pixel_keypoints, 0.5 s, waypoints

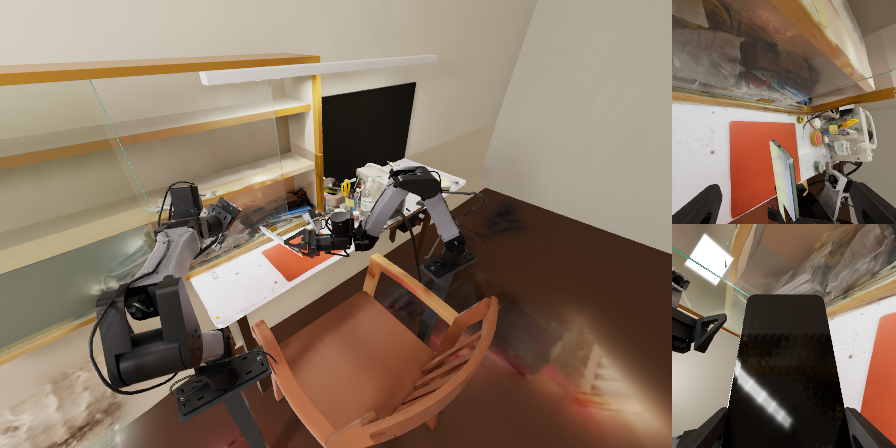R -148 70 881, -99 8 7, 10 35 93, 79. L -311 -6 782, 13 -12 98, 53 -83 -17, 90. Camera 689, 0 -81 -58

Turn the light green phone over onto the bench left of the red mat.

R481528504443540504450539497 L347494429390486459357531418
